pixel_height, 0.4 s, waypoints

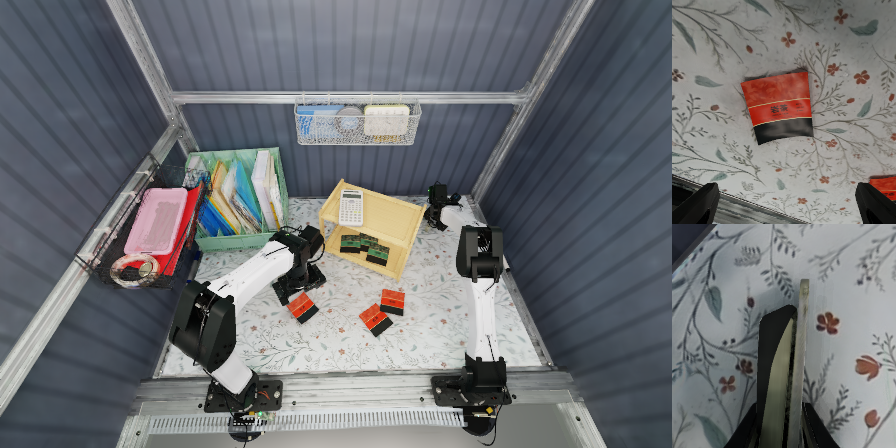R 416 863 733, 35 80 49, 68 15 -72, 24. L -105 761 363, 0 100 -1, 85 0 52, 87. Camera 881, 0 77 64, 100 0 0

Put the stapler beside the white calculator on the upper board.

R439220036494500501489 L302293121500500500501
